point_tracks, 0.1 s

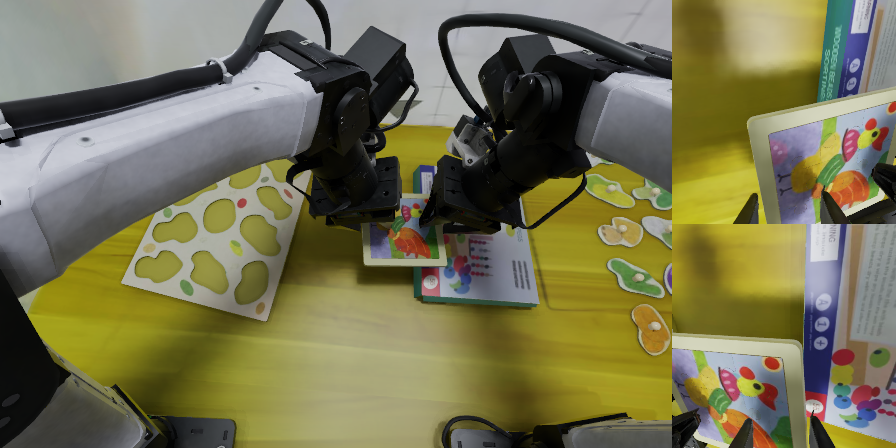R 133 -2 495, -33 41 85, 94 24 25, 31. L 47 -3 492, 34 44 83, 94 -9 -33, 35. Camera 549, -1 -44 -90
0: (502.3, 175.1, 0.393)
1: (420.3, 217.7, 0.489)
2: (454.5, 227.3, 0.502)
10: (342.5, 170.0, 0.392)
11: (393.2, 219.9, 0.483)
12: (352.1, 223.9, 0.501)

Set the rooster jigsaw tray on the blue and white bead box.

0: (515.1, 155.1, 0.406)
1: (428.2, 204.2, 0.493)
2: (459.3, 210.7, 0.512)
10: (380.8, 160.1, 0.398)
11: (426.0, 207.3, 0.489)
12: (384.5, 215.0, 0.506)
